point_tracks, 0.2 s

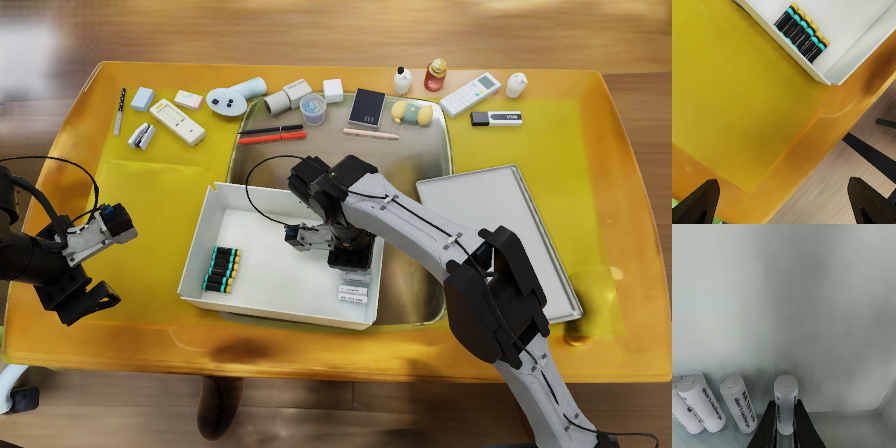R 38 62 855, 14 45 88, 17 -89 42, 13. L -342 75 690, 23 27 94, 59 73 -35, 91. Camera 818, 0 -44 -90
0: (349.4, 229.3, 0.749)
1: (355.8, 267.2, 0.848)
2: (358.6, 250.1, 0.862)
10: (29.0, 259.6, 0.577)
11: (115.0, 306.5, 0.670)
12: (83.0, 247.1, 0.709)

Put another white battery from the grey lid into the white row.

0: (348.4, 231.1, 0.745)
1: (355.4, 266.1, 0.847)
2: (356.9, 255.7, 0.855)
10: (29.1, 259.5, 0.578)
11: (115.0, 306.7, 0.670)
12: (82.9, 247.0, 0.710)
